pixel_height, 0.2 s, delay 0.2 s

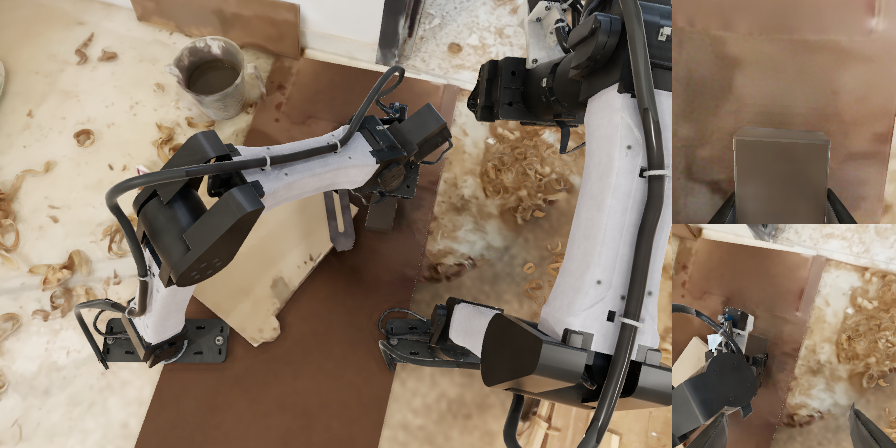R 212 485 317, -14 89 43, 99 14 3, 71. L 102 740 323, 19 94 28, 97 -13 -21, 47. Camera 780, 1 95 31, 100 -1 0

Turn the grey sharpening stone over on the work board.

R454112271500499545499 L382157112498495456455
